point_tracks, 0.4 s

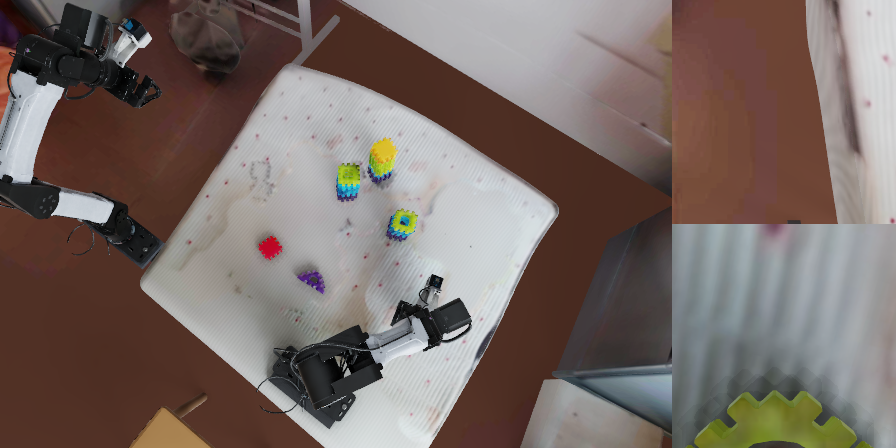R 199 231 1205, 10 5 99, 92 36 -11, 73. L -420 -305 1064, 29 -10 95, 80 57 -19, 94. Camera 1234, 0 -31 -95
0: (421.3, 326.5, 1.086)
1: (399.8, 311.6, 1.210)
2: (436.1, 326.4, 1.200)
10: (98.4, 70.6, 0.950)
11: (159.8, 95.4, 1.053)
12: (121.1, 67.9, 1.074)

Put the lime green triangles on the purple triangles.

0: (421.7, 322.6, 1.047)
1: (401.8, 309.2, 1.170)
2: (432.2, 321.8, 1.163)
10: (98.4, 70.6, 0.949)
11: (159.9, 95.5, 1.053)
12: (121.1, 67.8, 1.074)
